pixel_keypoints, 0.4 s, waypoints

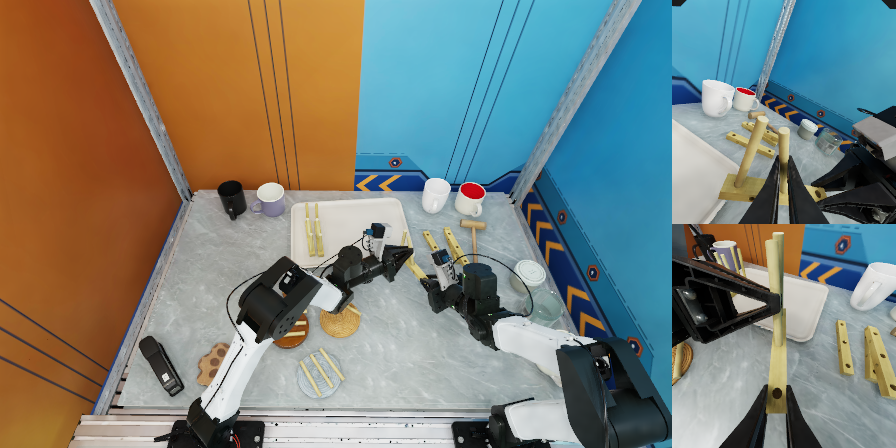R 237 148 906, -42 -23 88, 87 -38 32, 18. L 189 70 913, 90 -37 23, 37 39 -85, 8. Camera 874, 0 -65 -76

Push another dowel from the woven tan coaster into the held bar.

R623613500587586503594582497 L533570495575549506571542496
